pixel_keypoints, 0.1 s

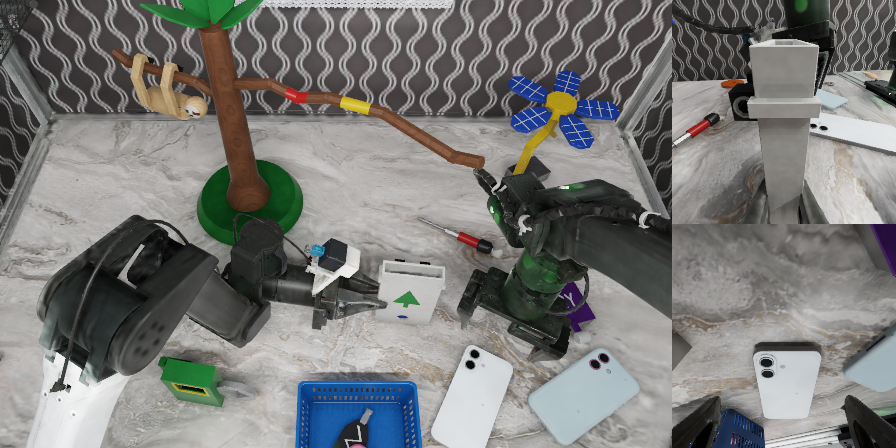R 219 154 683, -9 68 72, 87 41 -28, 89. L 62 104 727, 99 14 0, -12 82 -57, 20. Camera 714, 1 -57 -82

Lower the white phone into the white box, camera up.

R690615526621661523699721521 L460590500543618508544599492
